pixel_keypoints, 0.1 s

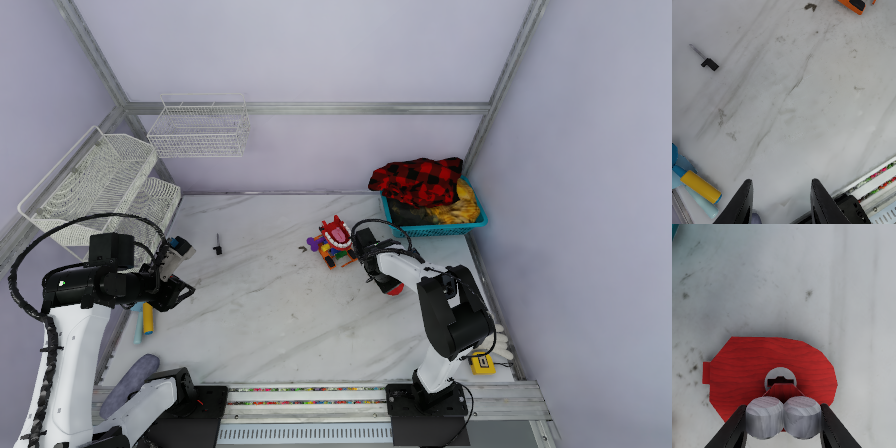R 166 169 908, 36 34 87, 47 74 -48, 48. L -359 148 685, 24 19 95, 87 39 -30, 39. Camera 883, 1 -62 -79

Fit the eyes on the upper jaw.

R545568506553573493557582517 L304595500357601501341586498
